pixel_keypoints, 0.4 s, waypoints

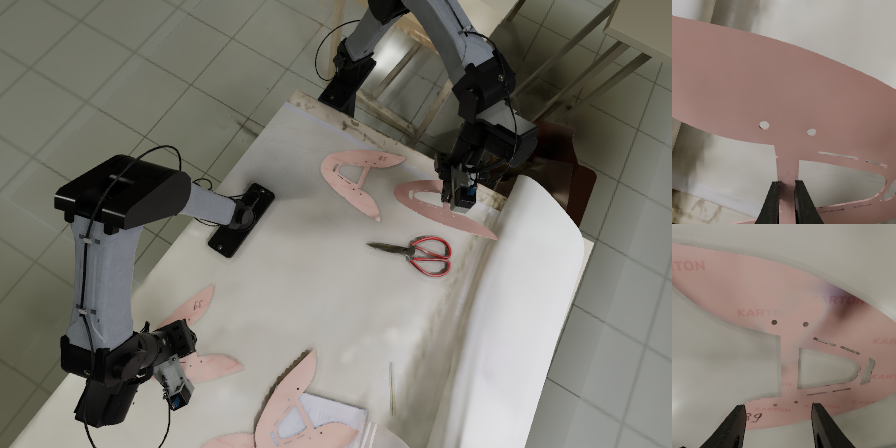R -328 253 688, 1 27 96, -90 42 -10, 47. L 244 -59 710, -11 72 68, -98 -19 3, 13. Camera 787, 0 -31 -95

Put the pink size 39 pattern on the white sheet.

R326685572366669560341689559 L632389500605458500616462500
